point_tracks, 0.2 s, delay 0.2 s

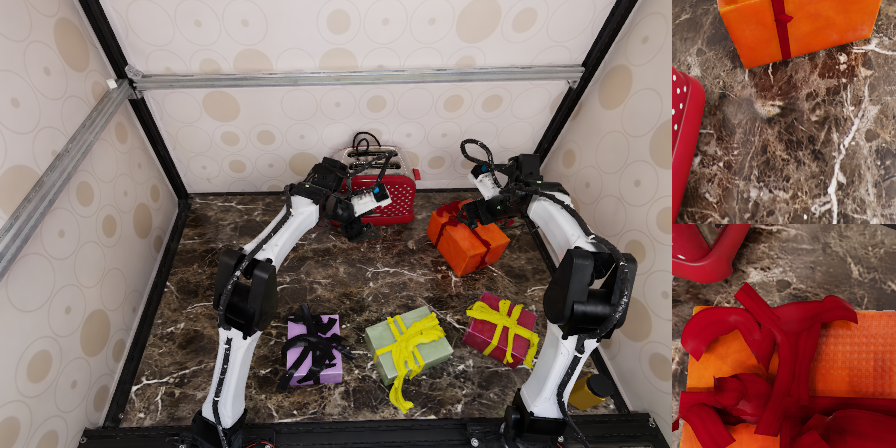R 374 -32 956, -27 12 96, 91 -30 29, 85. L 94 -2 905, 75 26 61, 17 81 -56, 70. Camera 877, 0 -64 -77
0: (506.1, 204.9, 0.841)
1: (458.2, 218.2, 0.941)
2: (489.0, 206.7, 0.971)
10: (337.7, 209.9, 0.832)
11: (376.6, 238.0, 0.880)
12: (368.6, 209.4, 0.931)

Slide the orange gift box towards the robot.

0: (505.4, 202.3, 0.848)
1: (458.8, 214.5, 0.951)
2: (490.8, 203.9, 0.977)
10: (338.1, 212.1, 0.838)
11: (377.1, 241.1, 0.881)
12: (370.0, 213.3, 0.934)
